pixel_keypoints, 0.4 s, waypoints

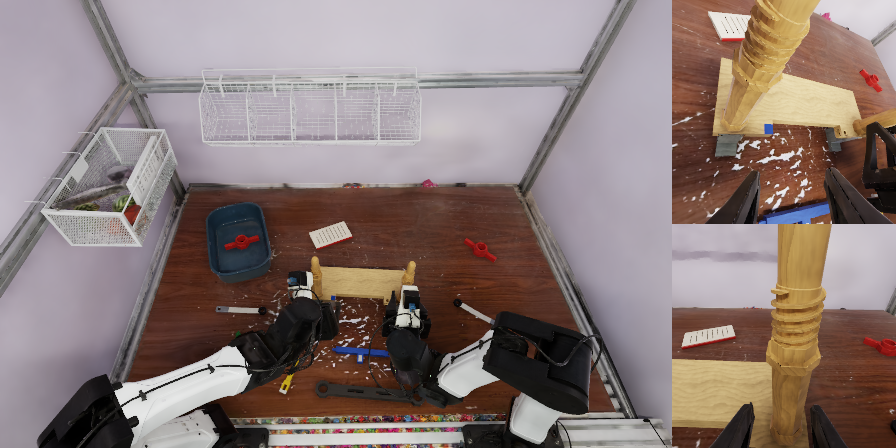R 158 171 862, 6 -70 71, 100 3 -5, 38. L -20 190 823, 42 -21 88, 87 -19 -46, 48. Camera 886, 0 -63 -78

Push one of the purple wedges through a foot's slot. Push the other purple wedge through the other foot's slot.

R576694481559619484588622480 L439654500474640524440639503
